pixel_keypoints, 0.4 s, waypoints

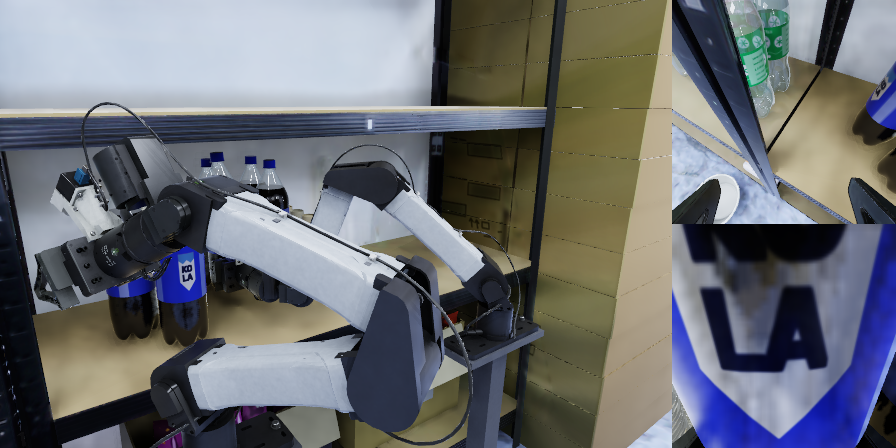R -237 85 1030, -60 -20 78, 80 -18 57, 77. L -331 69 592, -80 36 49, 43 -23 87, 92. Camera 437, 0 -97 -26

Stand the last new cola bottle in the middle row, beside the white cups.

R414574516376548522408542508 L298533499283559503200604497
